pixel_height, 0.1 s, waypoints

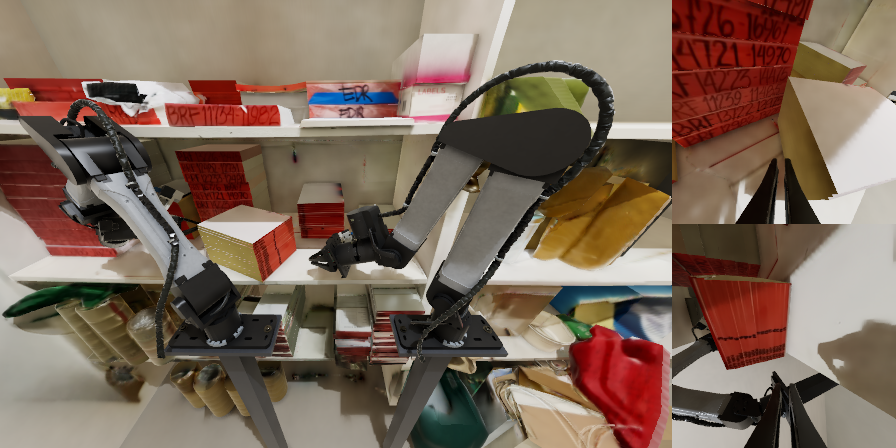R -60 349 417, -86 43 29, 41 90 -12, 10. L -425 303 524, 62 35 71, 79 -21 -58, 9. Camera 413, 0 49 87, 100 0 0

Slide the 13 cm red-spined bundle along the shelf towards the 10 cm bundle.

R314260065500500500499 L203226110500500499501
